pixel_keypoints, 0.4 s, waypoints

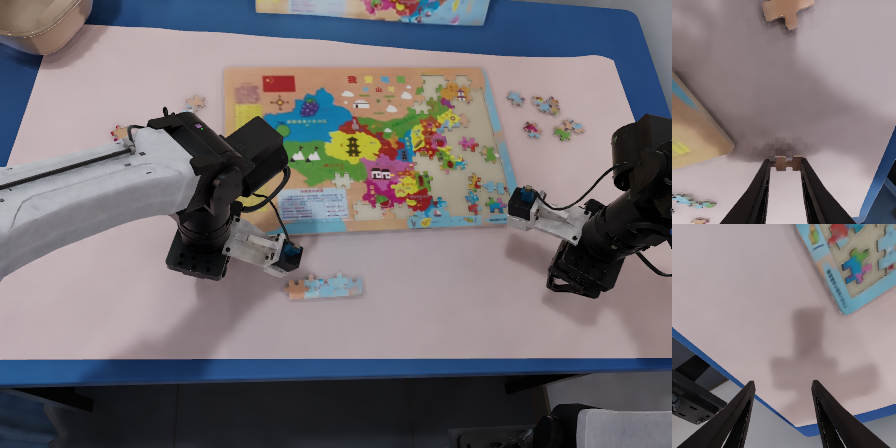R 305 57 711, -12 41 90, 53 -74 41, 60. L -168 49 700, -17 44 88, -19 86 -47, 32. Camera 700, 12 -41 -90

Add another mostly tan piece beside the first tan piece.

R778510500716597501736532499 L411527486413604496414554488
